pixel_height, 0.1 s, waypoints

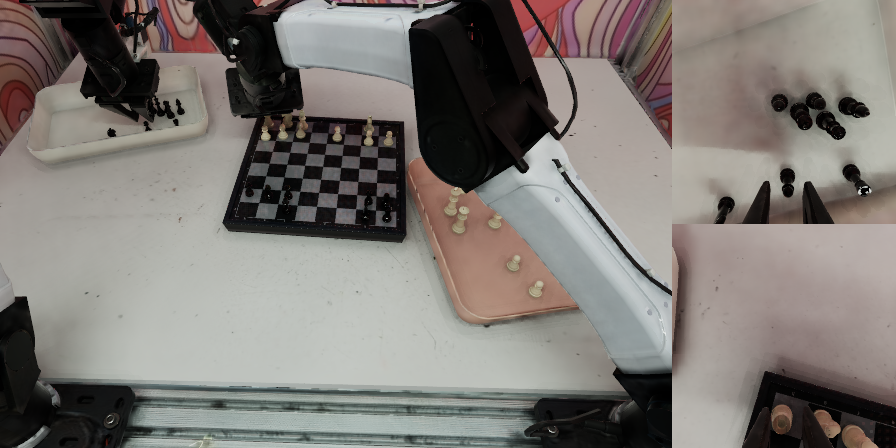R -109 421 618, -11 75 65, 98 -1 17, 20. L -317 444 626, -1 96 27, 100 0 2, 19. Camera 483, 0 75 66, 100 0 0

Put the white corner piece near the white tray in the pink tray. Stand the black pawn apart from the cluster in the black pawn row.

R268112048498500500499 L146123024498498500499
